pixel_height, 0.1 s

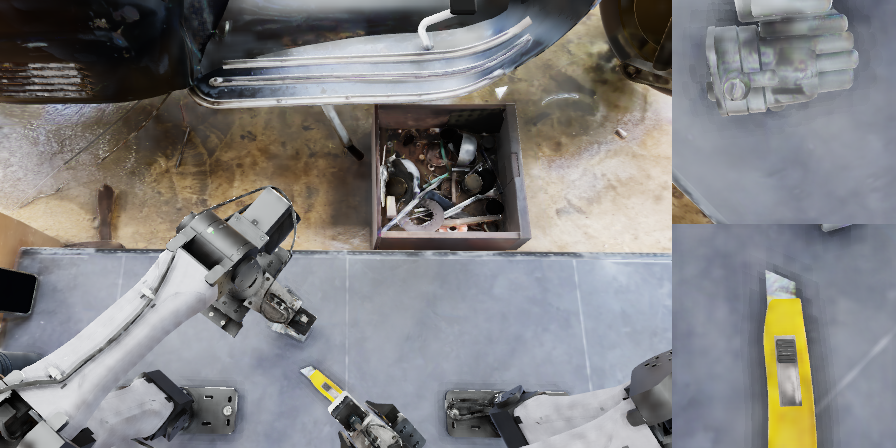R 22 800 -61, -47 76 45, 70 2 71, 55. L -139 766 131, -2 100 -1, -56 -2 -83, 92. Camera 881, -1 96 30, 100 1 0

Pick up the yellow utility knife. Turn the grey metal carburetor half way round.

R341417050498496502499 L282299084505495494500
